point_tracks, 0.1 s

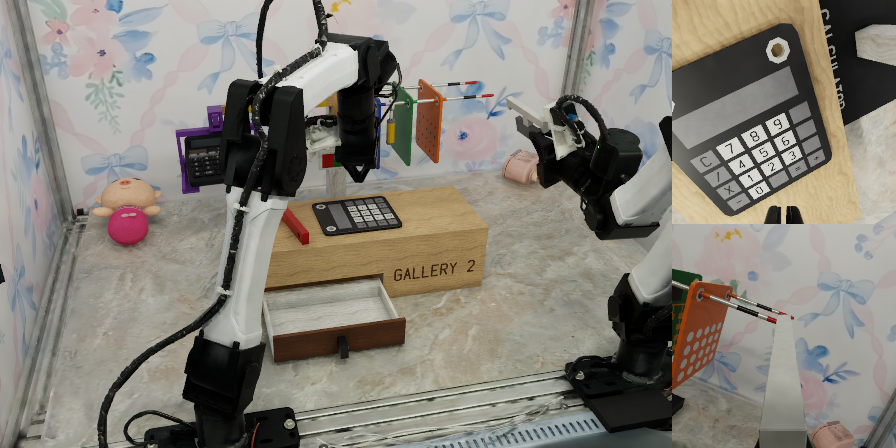R 359 -155 1194, -40 -60 70, 88 -45 11, 10. L 40 -85 1162, 6 66 75, 12 -75 65, 0. Camera 701, 0 -87 -49
0: (581.7, 173.4, 1.110)
1: (530.6, 140.2, 1.192)
2: (545.0, 132.9, 1.196)
10: (356.5, 120.6, 1.073)
11: (359.6, 170.6, 1.169)
12: (358.5, 178.7, 1.156)

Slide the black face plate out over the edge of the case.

0: (581.0, 162.4, 1.139)
1: (538.9, 129.0, 1.227)
2: (548.7, 126.5, 1.230)
10: (356.8, 119.8, 1.073)
11: (358.5, 169.5, 1.170)
12: (357.5, 177.6, 1.157)
